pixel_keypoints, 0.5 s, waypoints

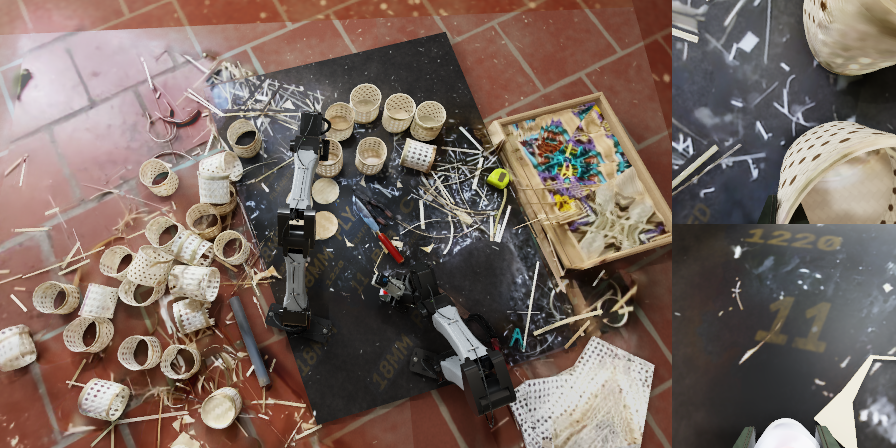R 149 208 1367, -62 2 78, 38 -87 32, 32. L -70 -240 1450, 3 -13 99, 99 10 -2, 7. Camera 1423, 0 -26 -96

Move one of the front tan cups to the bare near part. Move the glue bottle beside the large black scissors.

R600600487565595490571576485 L464404451472402455466401455
